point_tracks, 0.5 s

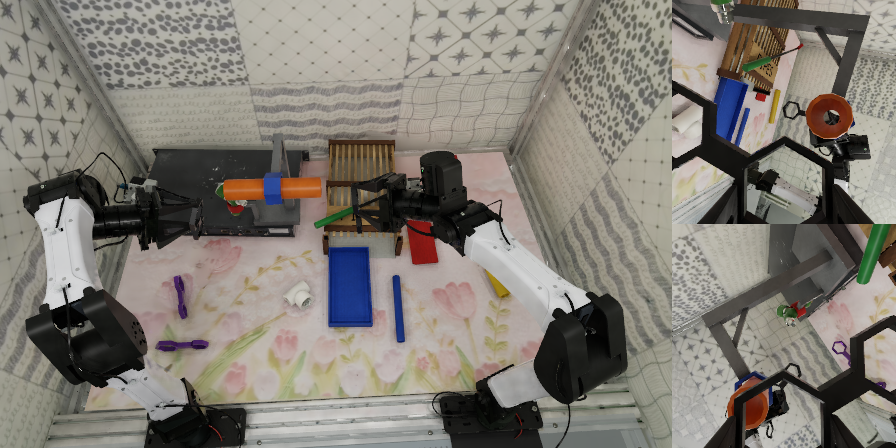R 50 -50 819, -82 -13 56, 12 91 39, 56. L -283 -17 778, 84 -10 54, 28 -76 -59, 56. Camera 928, -2 -57 -82
0: (415.5, 205.4, 0.753)
1: (358.6, 181.3, 0.804)
2: (362.3, 216.4, 0.834)
10: (118.9, 221.2, 0.714)
11: (190.4, 199.3, 0.756)
12: (187.7, 229.8, 0.800)

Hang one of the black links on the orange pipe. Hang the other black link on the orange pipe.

0: (399.2, 197.2, 0.744)
1: (341.9, 179.8, 0.792)
2: (342.4, 196.8, 0.807)
10: (140.5, 201.5, 0.747)
11: (204.6, 181.1, 0.795)
12: (207.3, 197.9, 0.809)
